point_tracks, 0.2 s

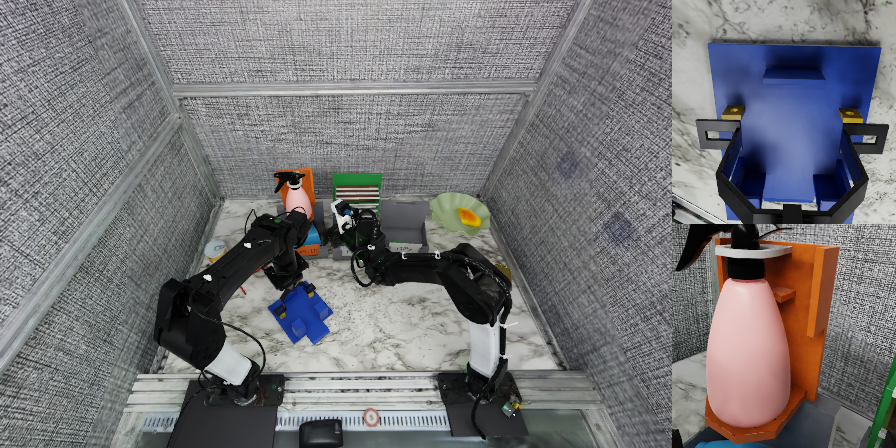R -22 -25 852, -62 -60 51, 78 -51 35, 92. L -127 172 790, 2 66 75, 77 -49 41, 8. Camera 856, -2 -66 -75
0: (354.4, 240.7, 0.791)
1: (313.9, 225.4, 0.832)
2: (342.9, 206.9, 0.871)
10: (284.4, 261.1, 0.700)
11: (295.2, 281.9, 0.796)
12: (287.1, 287.5, 0.784)

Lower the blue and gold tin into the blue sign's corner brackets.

0: (361.6, 239.9, 0.771)
1: (322.8, 222.6, 0.820)
2: (349.2, 207.3, 0.854)
10: (284.4, 261.1, 0.700)
11: (294.1, 282.6, 0.794)
12: (288.3, 286.8, 0.786)
